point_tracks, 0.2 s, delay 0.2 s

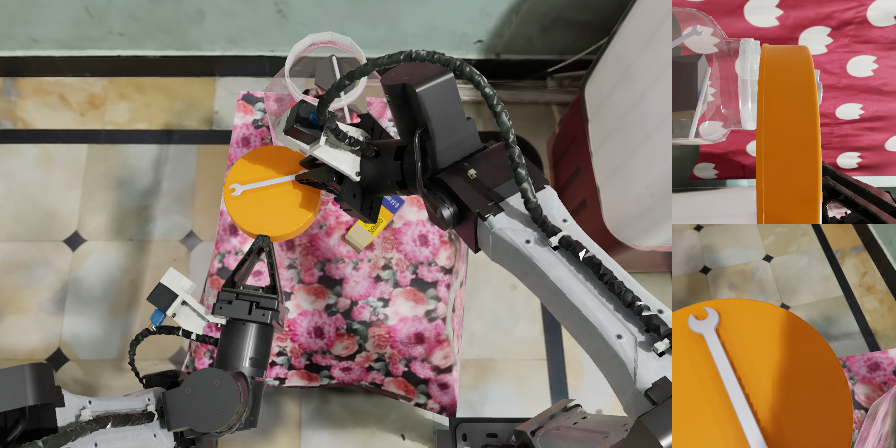R -31 -59 682, -78 -2 62, 25 -92 29, 16. L -82 27 684, 15 -95 28, -3 -29 -96, 19. Camera 919, -1 -32 -95
0: (398.1, 167.7, 0.607)
1: (304.0, 186.3, 0.676)
2: (312.5, 158.0, 0.687)
10: (243.4, 354.9, 0.650)
11: (261.1, 243.6, 0.665)
12: (266.2, 252.2, 0.702)

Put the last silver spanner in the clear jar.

0: (400.5, 72.2, 0.537)
1: (322.3, 95.5, 0.634)
2: (325.9, 77.1, 0.635)
10: (243.8, 354.9, 0.654)
11: (262.6, 246.7, 0.679)
12: (264.5, 251.1, 0.698)
